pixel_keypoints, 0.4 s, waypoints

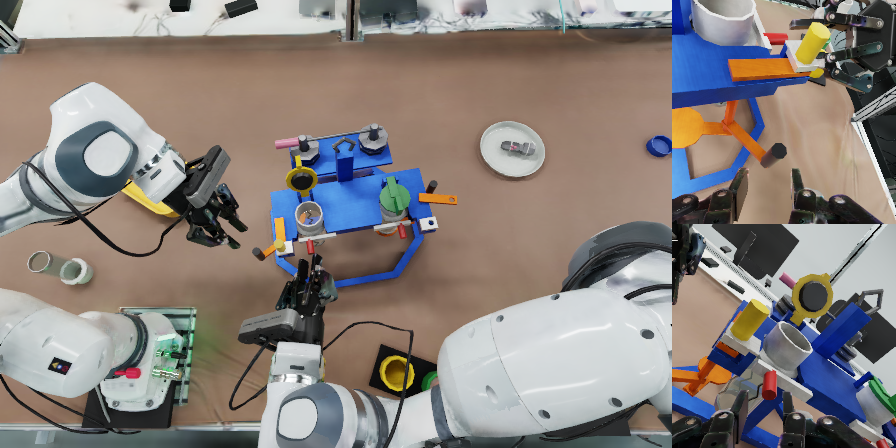R -48 76 683, 6 -82 57, 76 -33 -56, 30. L -203 25 720, 53 60 60, -19 77 -60, 36. Camera 934, -2 -33 -94

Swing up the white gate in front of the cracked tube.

R472626503467545505488533500 L356462500396537497407501502
